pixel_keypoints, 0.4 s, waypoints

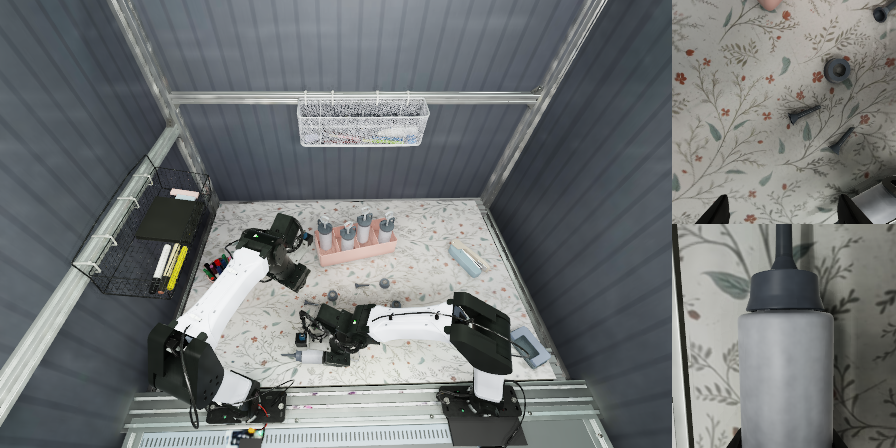R -26 370 820, -37 64 68, 0 -73 69, 43. L -119 152 813, 15 44 89, 86 39 -33, 61. Camera 900, 0 -64 -77

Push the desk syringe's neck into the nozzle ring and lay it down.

R505672514490707524491676514 L451566531471608513448581521
